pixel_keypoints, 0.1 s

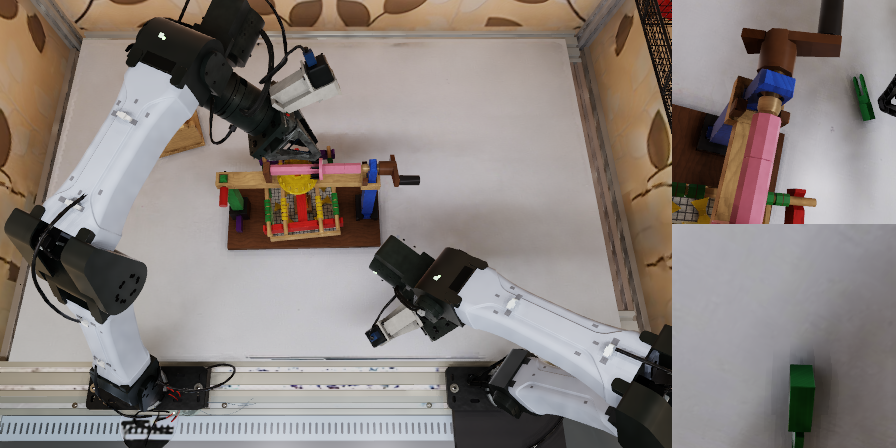R 158 145 793, 10 28 96, -51 -81 29, 28. L -37 -111 665, 70 36 62, 18 75 -64, 27. Camera 856, 0 -33 -94

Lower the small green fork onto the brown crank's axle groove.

R591612526590639525578607522 L407322500477403498473369502
